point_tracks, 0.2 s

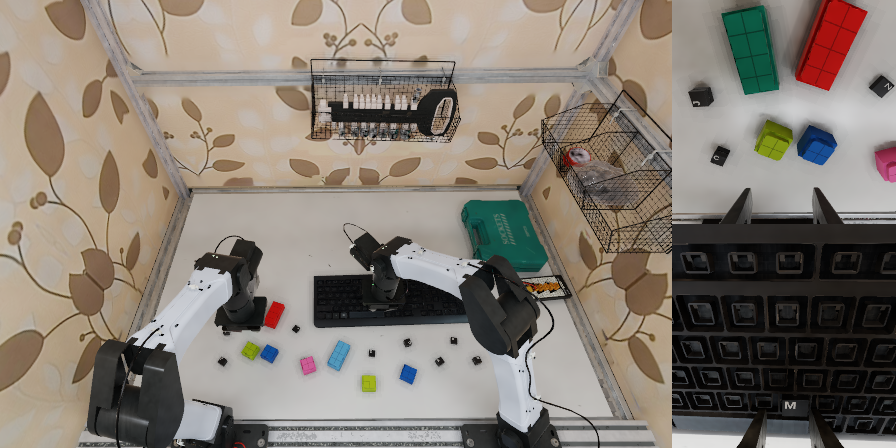R 112 217 951, -3 62 78, 100 0 4, 26. L -201 239 840, 1 64 77, 100 0 -1, 36. Camera 905, -1 -63 -78
0: (384.9, 284.4, 0.857)
1: (370.0, 307.1, 0.950)
2: (387.7, 306.9, 0.952)
10: (237.7, 302.9, 0.748)
11: (261.1, 327.6, 0.840)
12: (236.7, 327.5, 0.840)

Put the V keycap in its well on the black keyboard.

0: (385.7, 280.8, 0.847)
1: (371.4, 302.7, 0.944)
2: (389.0, 302.3, 0.945)
10: (237.7, 302.9, 0.747)
11: (260.9, 327.7, 0.839)
12: (236.8, 327.6, 0.840)
